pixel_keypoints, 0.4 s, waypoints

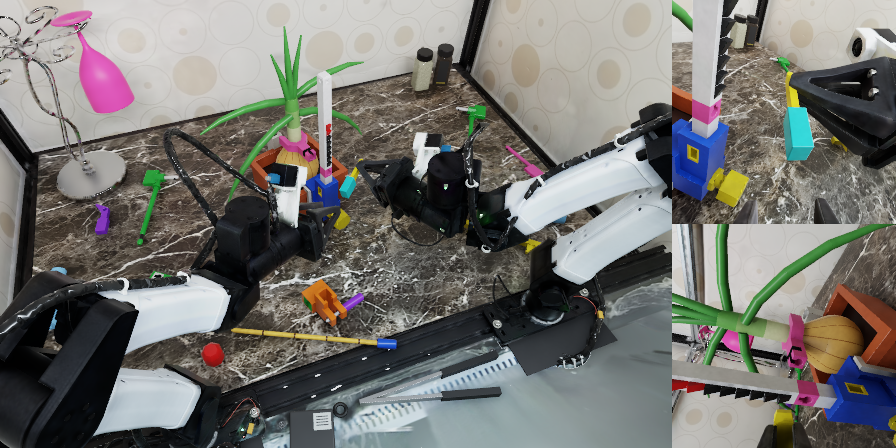R 50 -95 777, -69 -48 54, 31 48 82, 11. L -17 -21 746, 62 -46 64, 77 24 -59, 32. Camera 730, 0 -62 -78

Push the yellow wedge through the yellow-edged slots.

R584464500528413506530423495 L453514515514465514491456509
